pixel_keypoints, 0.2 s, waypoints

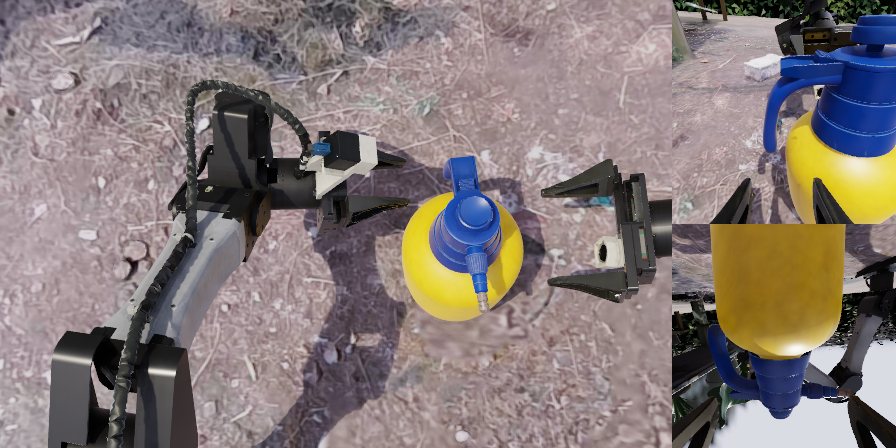R 230 13 717, -95 8 32, -2 95 -30, 93. L 67 -46 768, 99 -2 12, 5 96 -27, 44. Camera 929, -11 -20 -97

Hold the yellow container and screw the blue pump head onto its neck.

R844504500714445499723594501 L442423469555464467551372461
